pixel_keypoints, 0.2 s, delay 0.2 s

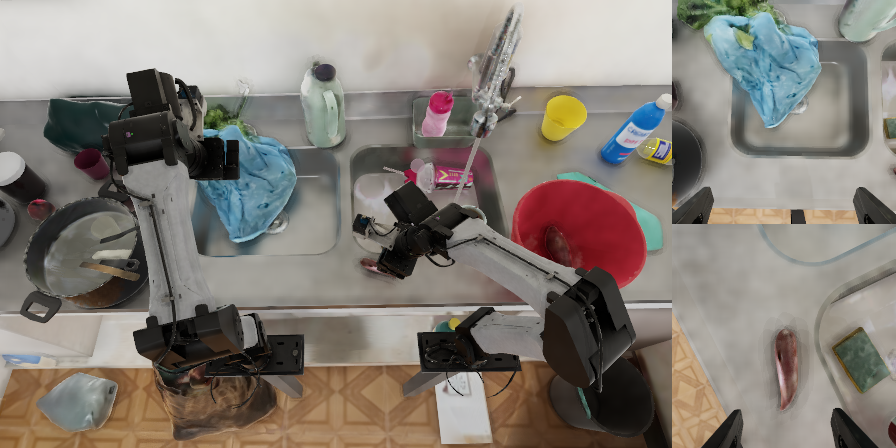R 111 72 875, -32 30 90, 42 -81 42, 59. L -231 -107 716, -1 -4 100, 100 -2 0, 95. Camera 1037, -2 -47 -89

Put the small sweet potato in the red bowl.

R573534531541575529553533525 L348398500
